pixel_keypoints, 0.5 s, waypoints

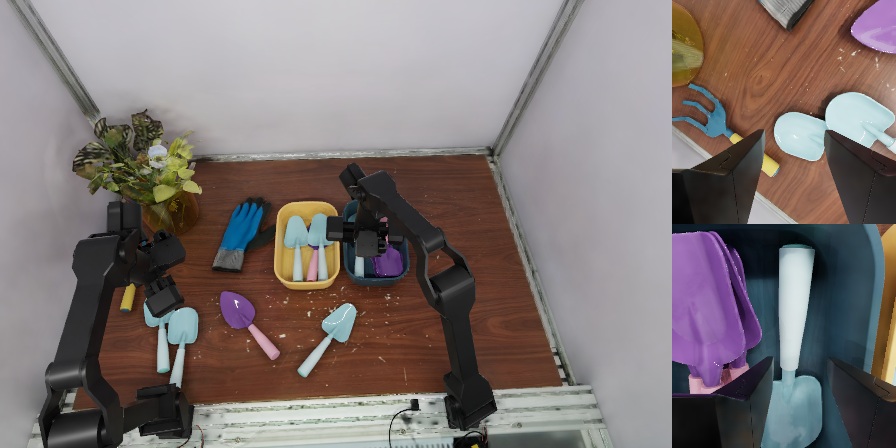R 64 52 1027, -8 53 84, -100 -6 -6, 34. L -378 112 862, -6 26 96, 56 81 -19, 37. Camera 967, 1 -53 -84

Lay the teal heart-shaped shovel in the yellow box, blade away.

R494598365507638370483619391 L302564500333596499319559500
